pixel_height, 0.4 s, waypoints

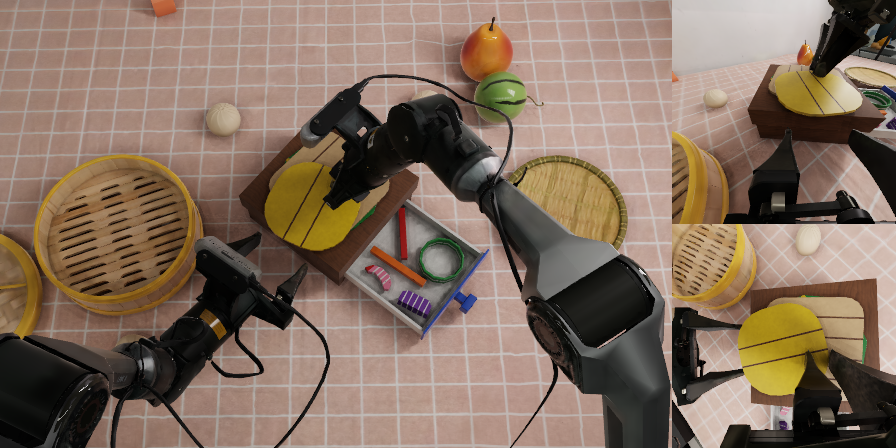R -2 838 406, -37 92 15, 63 13 77, 24. L -94 873 310, 54 37 76, 82 -1 -58, 72. Camera 941, -2 93 38, 100 2 0

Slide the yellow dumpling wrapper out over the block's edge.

R342187107499499499499 L277257068500500500501
